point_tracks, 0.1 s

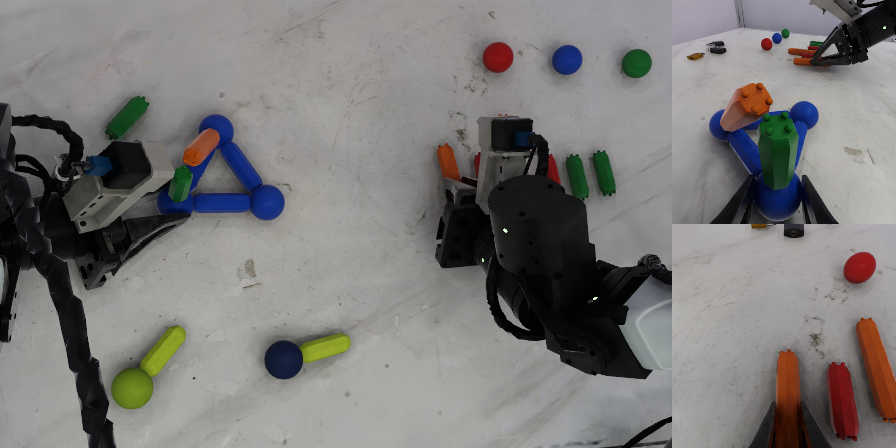R 123 -36 848, -28 -53 80, 95 -7 29, 17. L -149 -19 751, 78 -21 59, 42 88 -24, 33. Camera 728, 27 -36 -89
0: (511.2, 255.5, 0.752)
1: (440.9, 189.6, 0.842)
2: (474.4, 187.5, 0.853)
10: (35.9, 231.8, 0.680)
11: (180.1, 228.8, 0.744)
12: (158.0, 176.8, 0.757)

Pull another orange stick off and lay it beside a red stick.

0: (511.1, 251.0, 0.757)
1: (454.4, 178.6, 0.847)
2: (472.6, 178.6, 0.853)
10: (31.4, 227.5, 0.679)
11: (166.7, 203.6, 0.750)
12: (157.5, 184.4, 0.755)
